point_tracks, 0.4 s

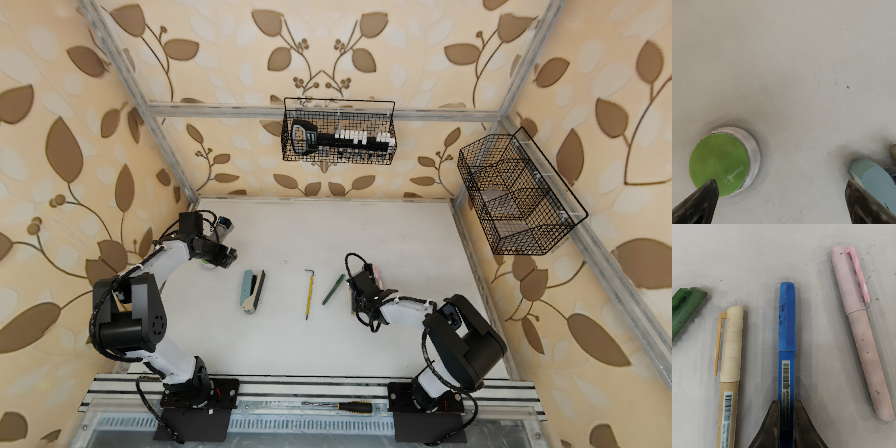R 99 247 941, -1 12 99, 100 -1 1, 10. L -386 97 957, 13 16 98, 91 38 -18, 92. Camera 902, 1 -63 -77
0: (370.2, 302.7, 0.822)
1: (360.9, 297.1, 0.940)
2: (369.9, 297.0, 0.941)
10: (202.7, 249.6, 0.839)
11: (237.2, 258.6, 0.947)
12: (210.2, 245.7, 0.967)

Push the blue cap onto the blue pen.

0: (370.1, 302.9, 0.828)
1: (362.9, 295.8, 0.947)
2: (368.8, 295.9, 0.947)
10: (186.1, 245.4, 0.873)
11: (219.7, 252.2, 0.988)
12: (188.3, 251.0, 0.990)
